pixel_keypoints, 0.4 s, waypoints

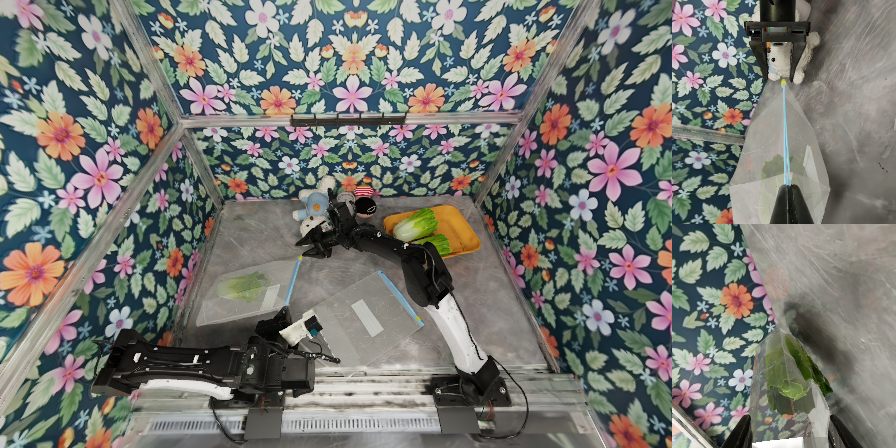R -115 84 928, -90 33 28, 43 78 45, 43. L -135 229 716, 6 -51 86, 43 79 44, 2. Camera 890, -1 -64 -77

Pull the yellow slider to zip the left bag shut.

R512522470474529468485552475 L440694527451635520448630524
